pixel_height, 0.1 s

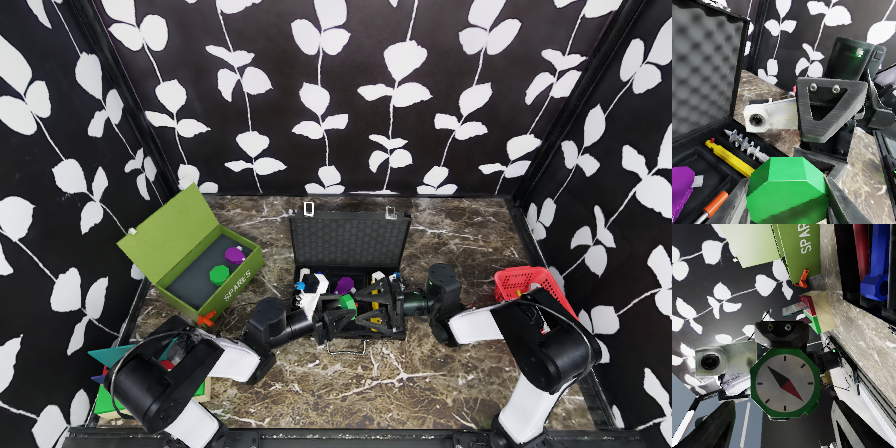R 64 740 369, -100 5 -6, 7 94 -34, 67. L 27 742 374, 90 8 43, 43 -33 -84, 50. Camera 893, 1 77 64, 100 -1 0

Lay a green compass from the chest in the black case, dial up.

R356305149498505499501 L345306151500500500457
